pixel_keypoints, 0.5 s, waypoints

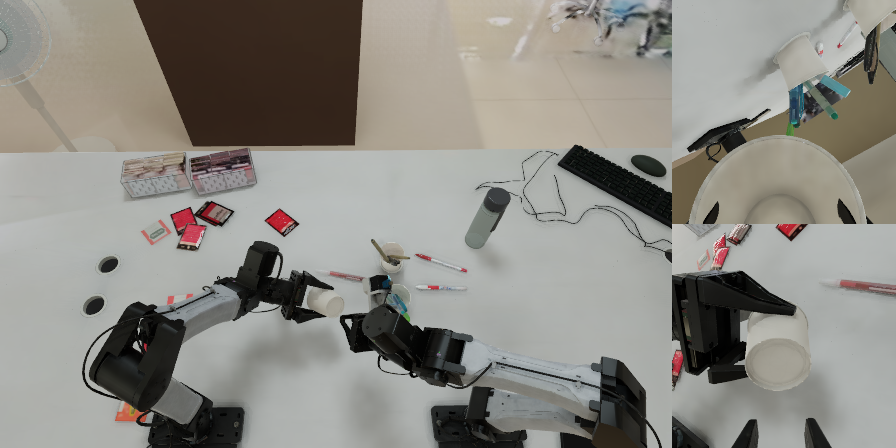R 30 205 836, -56 -12 82, 82 9 57, 29. L -26 180 913, 91 25 32, 27 -96 -1, 63. Camera 976, 0 -57 -82

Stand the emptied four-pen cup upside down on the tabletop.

R550672496504638494524637499 L440600500494591500484638500
